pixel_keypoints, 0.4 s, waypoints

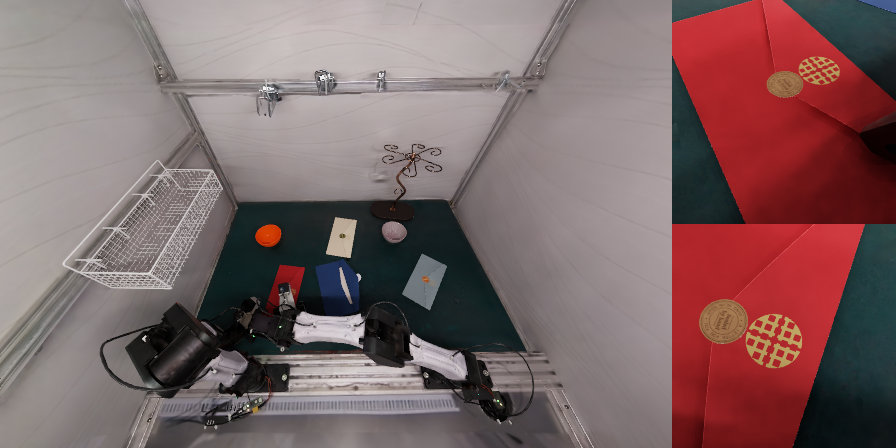R -155 300 769, -9 -6 99, 97 -22 7, 60. L -260 317 762, 53 -26 80, 80 46 -38, 0. Camera 801, 0 -64 -77

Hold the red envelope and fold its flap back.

R454642447449618455469611454 L399667502430637506427632507
